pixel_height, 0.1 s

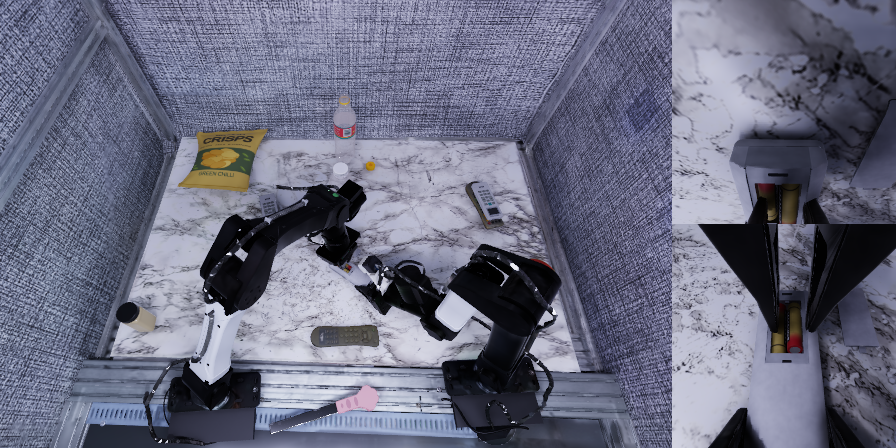R 53 868 344, -68 51 53, 61 0 79, 44. L 2 850 391, 19 97 -14, 61 0 79, 19. Camera 882, -2 86 51, 100 3 0

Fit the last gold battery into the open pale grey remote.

R365281014500500500476 L345262035499500500506
